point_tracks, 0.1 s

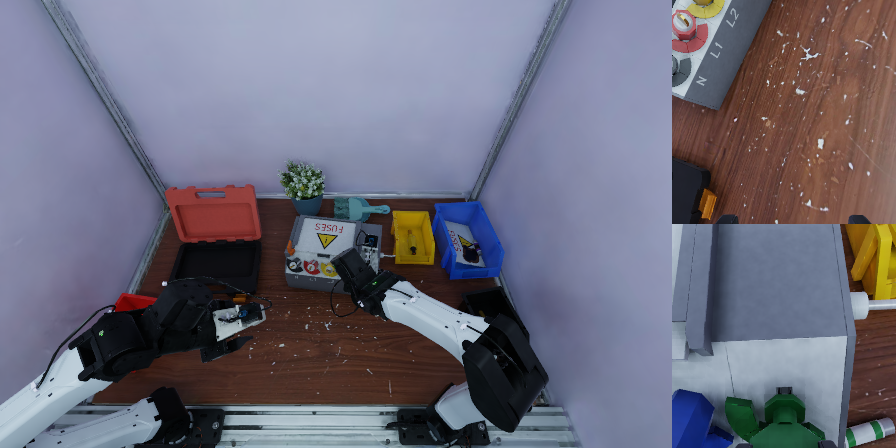R 81 135 855, 11 -8 99, 98 16 -10, 30. L -192 214 666, 51 17 85, 30 88 -36, 48. Camera 877, -1 -64 -77
0: (365.2, 286.7, 0.736)
1: (357.1, 272.7, 0.858)
2: (375.5, 275.9, 0.853)
10: (193.6, 332.9, 0.564)
11: (247.7, 342.8, 0.653)
12: (241.1, 310.1, 0.678)

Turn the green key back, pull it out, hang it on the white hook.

0: (365.5, 288.1, 0.726)
1: (359.4, 274.0, 0.847)
2: (373.8, 276.3, 0.843)
10: (193.6, 332.9, 0.564)
11: (247.6, 342.9, 0.653)
12: (241.0, 310.0, 0.678)
